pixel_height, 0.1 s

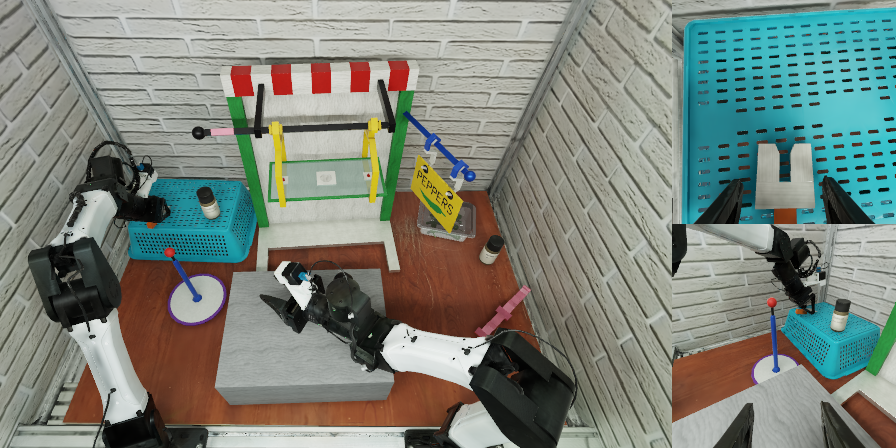R -121 668 365, -87 13 47, 47 0 88, 46. L -485 776 658, 9 83 54, 99 -3 -12, 55. Camera 903, 1 78 62, 100 -1 0

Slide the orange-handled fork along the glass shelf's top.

R274288235500500500501 L156212128500500500497
